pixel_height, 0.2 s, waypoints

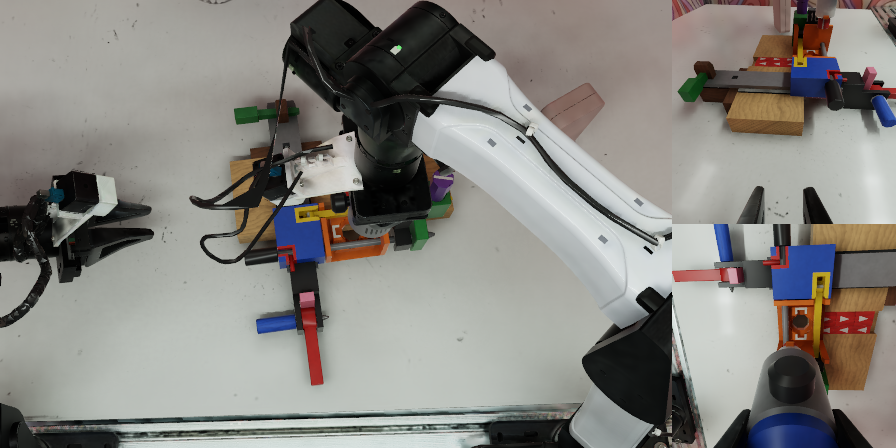R 67 672 245, 1 100 -3, -13 3 99, 50. L -186 777 248, 91 36 20, 22 0 -98, 22. Camera 854, 4 95 31, 100 -4 0

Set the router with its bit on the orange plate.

R367190179503500502457 L140224077500500500501
